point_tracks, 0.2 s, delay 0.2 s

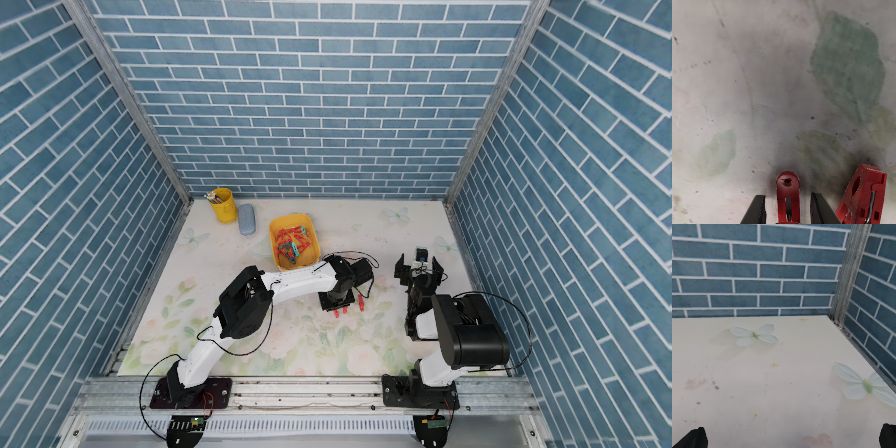R 265 113 890, 22 -65 73, 97 9 -20, 92. L -5 263 900, -7 55 83, 96 -19 21, 26. Camera 879, 1 -64 -77
0: (417.9, 289.6, 0.803)
1: (400.1, 256.9, 0.901)
2: (436.0, 261.1, 0.878)
10: (337.2, 291.9, 0.800)
11: (341.0, 302.6, 0.905)
12: (327.6, 306.0, 0.896)

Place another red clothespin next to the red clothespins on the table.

0: (417.9, 289.6, 0.802)
1: (400.1, 256.9, 0.901)
2: (436.0, 261.1, 0.878)
10: (337.6, 292.1, 0.800)
11: (341.7, 303.2, 0.905)
12: (328.4, 306.6, 0.896)
